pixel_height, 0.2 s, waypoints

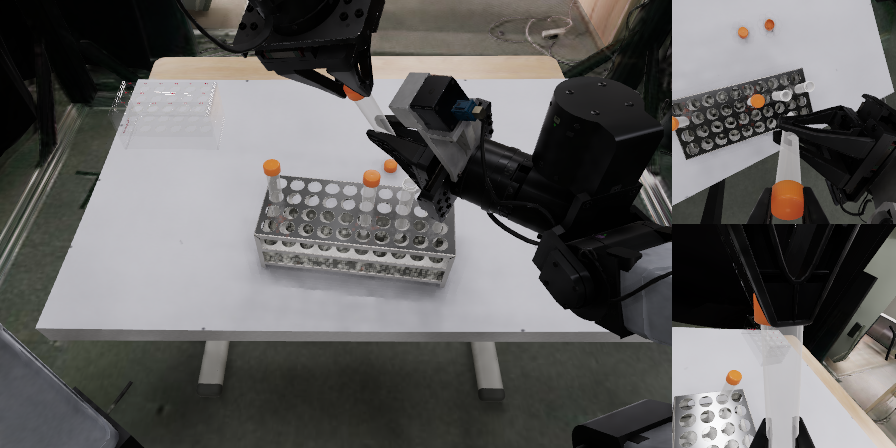R 46 322 346, -80 10 60, 52 -41 75, 14. L 13 252 330, 40 90 20, 88 -31 -36, 19. Camera 549, 0 81 59, 100 0 0

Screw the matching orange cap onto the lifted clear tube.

R382134225499499500486 L352084296499500501487
